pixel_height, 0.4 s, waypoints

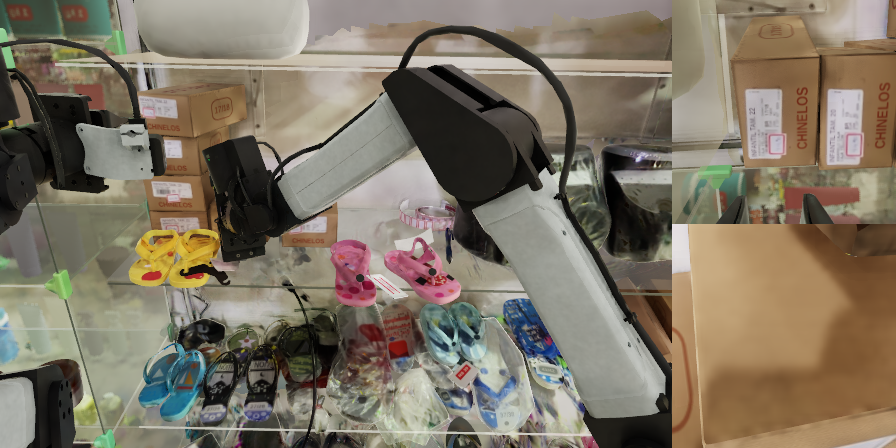R -169 282 672, -34 35 87, 15 94 -32, 92. L -265 112 533, 21 1 98, 0 100 0, 21. Camera 336, 1 40 92, 100 -2 0

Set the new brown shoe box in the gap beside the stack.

R240212071480503493506 L120129224501499500498
